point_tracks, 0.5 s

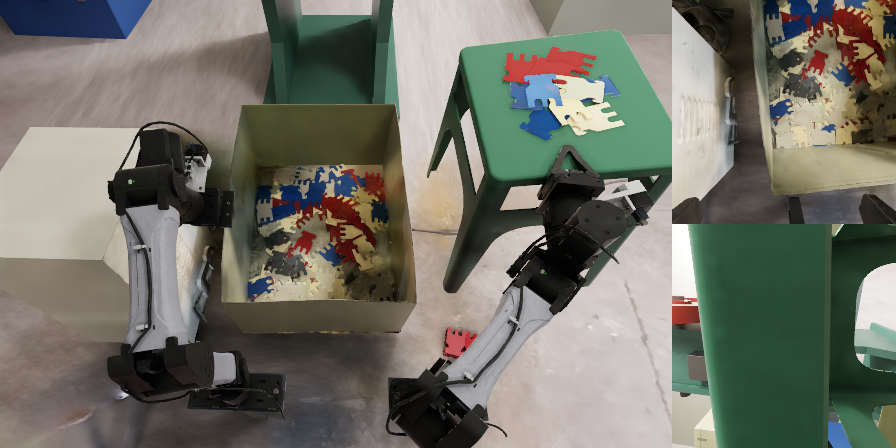R 384 -111 652, 22 -88 42, 12 45 88, 25. L -256 -23 778, 4 11 99, 100 2 -4, 92. Camera 1232, -2 -55 -84
0: (568.0, 220.5, 0.602)
1: (571.3, 149.1, 0.632)
2: (560.5, 165.4, 0.672)
10: (181.3, 202.9, 0.659)
11: (235.2, 213.2, 0.776)
12: (179.9, 212.1, 0.781)

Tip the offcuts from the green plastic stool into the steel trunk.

0: (528.0, 220.0, 0.586)
1: (539.6, 145.5, 0.605)
2: (538.5, 151.8, 0.623)
10: (181.3, 202.9, 0.659)
11: (235.2, 213.2, 0.776)
12: (179.9, 212.1, 0.780)
